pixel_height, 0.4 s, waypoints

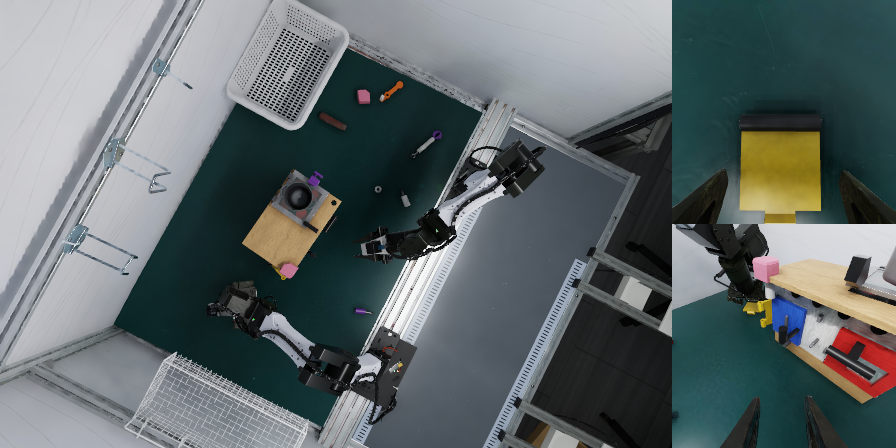R 62 1222 -17, -92 35 -15, -17 -1 99, 36. L -304 1351 -185, -51 86 -4, -6 1 100, 91. Camera 1378, 0 100 4, 100 0 0

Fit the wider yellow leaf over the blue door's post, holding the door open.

R357249156500500500501 L236302014501500501501
